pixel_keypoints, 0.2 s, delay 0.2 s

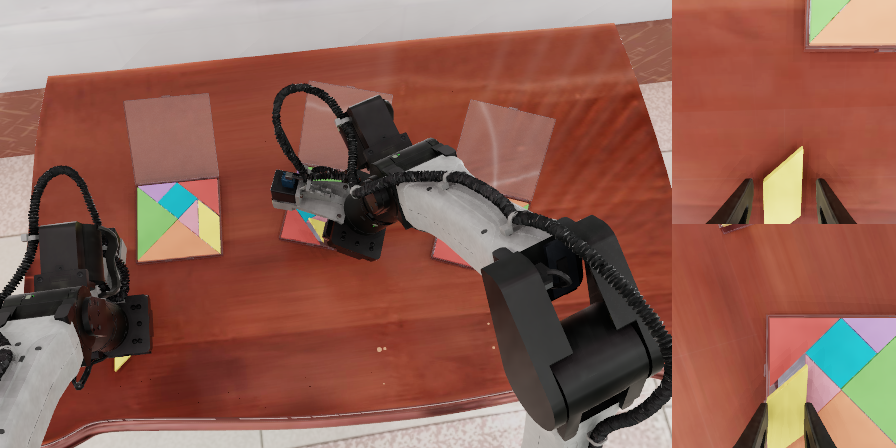R -3 10 892, -41 27 87, 21 -90 38, 25. L -264 132 856, -2 18 98, 99 -9 4, 44. Camera 858, 0 -38 -93

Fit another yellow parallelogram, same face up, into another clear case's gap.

R540470499496529502502493498 L260652500318653500263661500
